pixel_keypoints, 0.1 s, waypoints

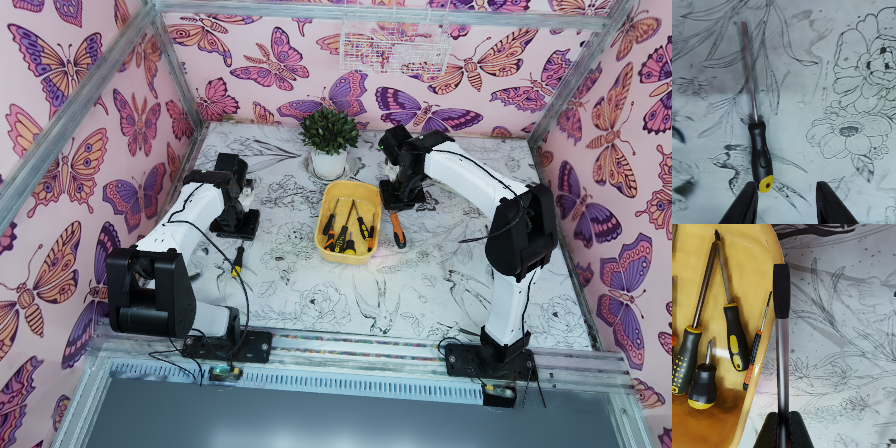R 147 -38 905, -13 45 88, 98 -5 17, 5. L -229 27 874, 1 41 91, 99 11 -6, 34. Camera 854, 1 -55 -84

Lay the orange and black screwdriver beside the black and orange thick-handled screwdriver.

R632457469609495474615494471 L449459531466502517448498520
